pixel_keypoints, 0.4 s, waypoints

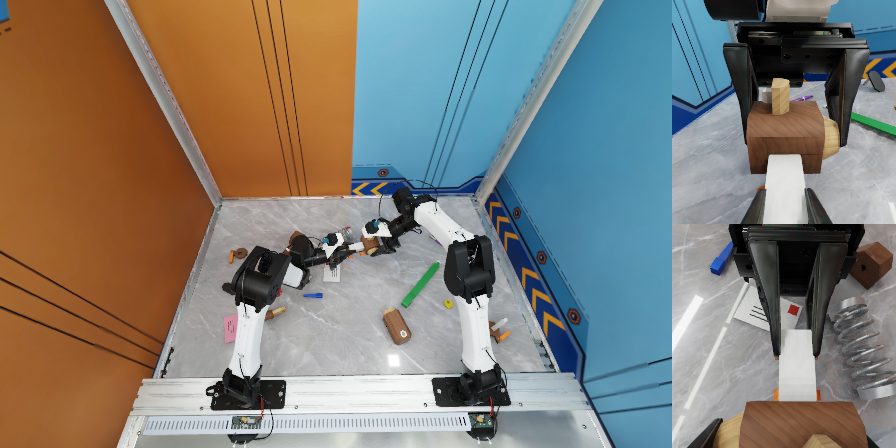R 118 72 950, -72 52 47, -28 -83 49, 73. L 54 84 953, 96 -21 18, 27 83 -49, 24. Camera 892, -2 -63 -78

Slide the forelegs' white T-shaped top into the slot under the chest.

R562504500537541511532521490 L485547502519538507518531495
